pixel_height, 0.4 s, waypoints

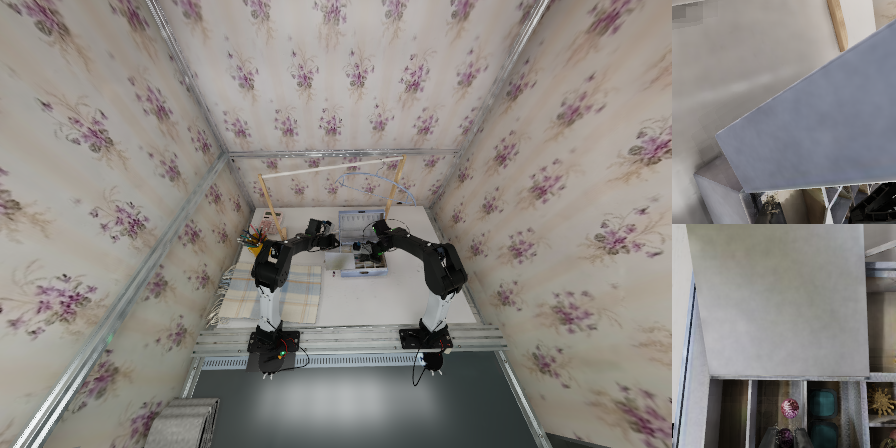R 126 819 456, -59 81 -4, -5 1 100, 9. L 18 820 544, 78 58 24, 62 -74 -24, 0. Camera 886, 0 77 64, 100 0 0

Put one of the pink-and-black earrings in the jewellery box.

R362259066500500500512 L339246055498499503500
